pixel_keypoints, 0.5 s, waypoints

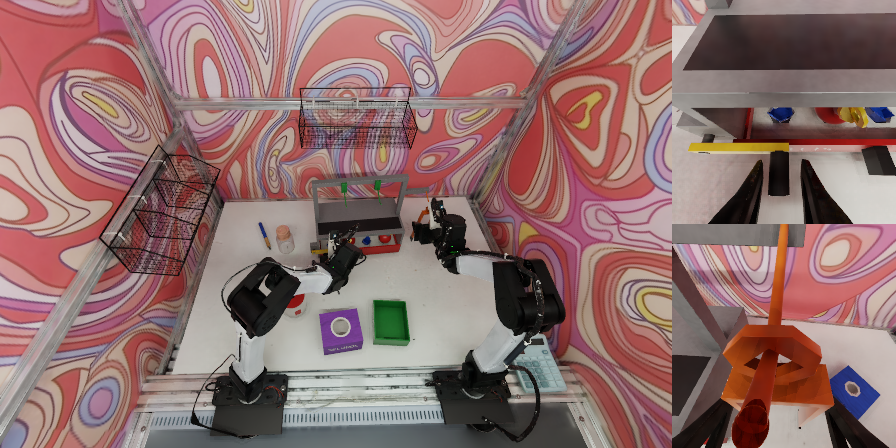R 318 -4 983, -14 -44 89, 99 -12 9, 76. L -8 113 982, -8 -24 97, 100 -6 7, 33. Camera 891, -1 -64 -77

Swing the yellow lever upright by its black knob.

R604522499576500499600495498 L501566501504546500492547501
